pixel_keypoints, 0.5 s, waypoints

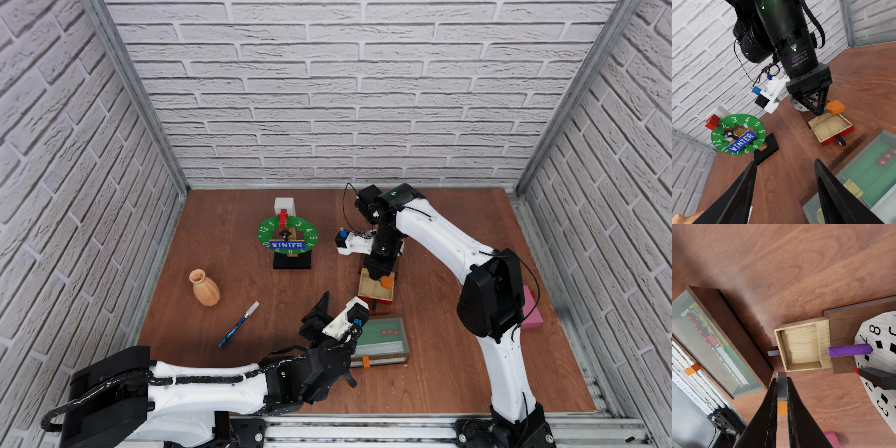R 97 125 878, -14 70 70, 38 -62 69, 10. L 3 173 755, 23 -62 75, 80 56 22, 59. Camera 896, 0 -62 -79

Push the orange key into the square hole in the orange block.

R560520466539572470543564465 L519709508543638493518614482
